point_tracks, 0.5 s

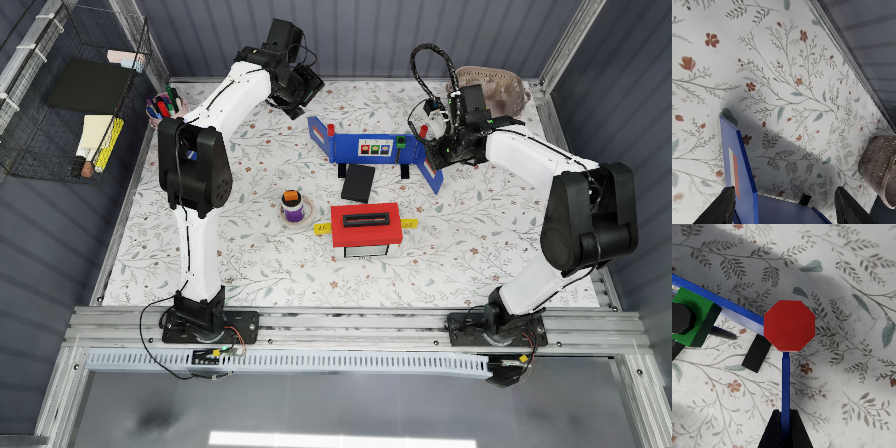R 230 -164 917, -20 -3 98, 91 -37 17, 4. L -63 -301 934, 33 -5 94, 68 -69 -27, 60. Camera 840, -1 -47 -88
0: (458.3, 146.3, 0.800)
1: (428.4, 156.5, 0.915)
2: (437.1, 153.1, 0.919)
10: (287.8, 85.1, 0.821)
11: (321.1, 86.7, 0.923)
12: (299.4, 112.2, 0.945)

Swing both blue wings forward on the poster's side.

0: (454.8, 146.0, 0.801)
1: (425.3, 156.5, 0.917)
2: (432.6, 153.6, 0.920)
10: (287.8, 85.0, 0.821)
11: (321.2, 86.6, 0.924)
12: (299.3, 112.3, 0.945)
